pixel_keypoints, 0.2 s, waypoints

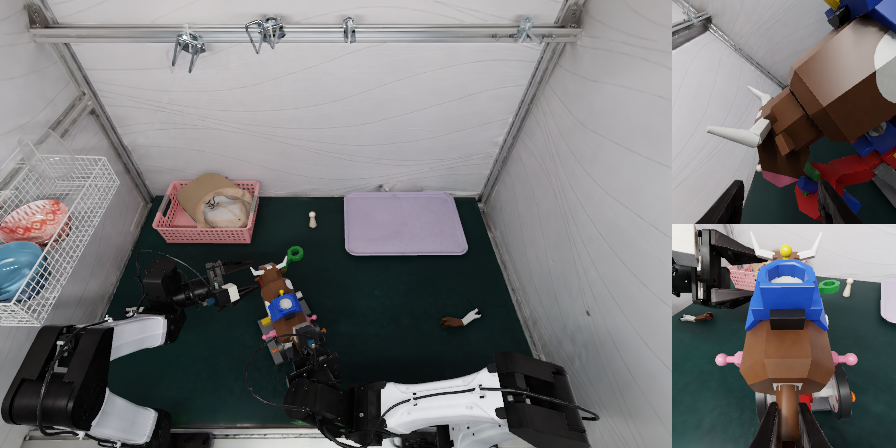R -76 255 740, -44 -40 81, 90 -28 35, 16. L -201 122 837, 91 -24 33, 20 97 16, 51. Camera 900, 0 -65 -76

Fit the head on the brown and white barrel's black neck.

R495745510464684508472677501 L357613494414612499407566503
